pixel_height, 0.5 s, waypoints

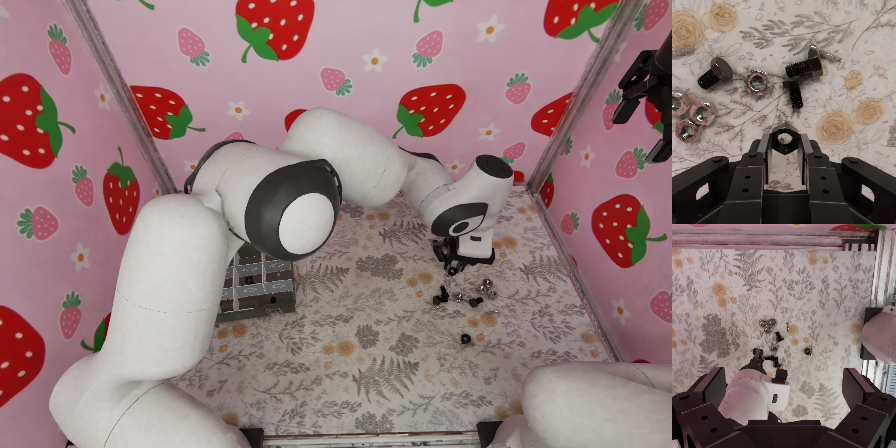R 429 347 445, 0 100 0, 3 0 -100, 85. L 272 784 516, -1 100 1, -99 -1 16, 19. Camera 866, -2 77 64, 100 2 0

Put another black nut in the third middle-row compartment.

R637138519500500500500 L388269104499489499481
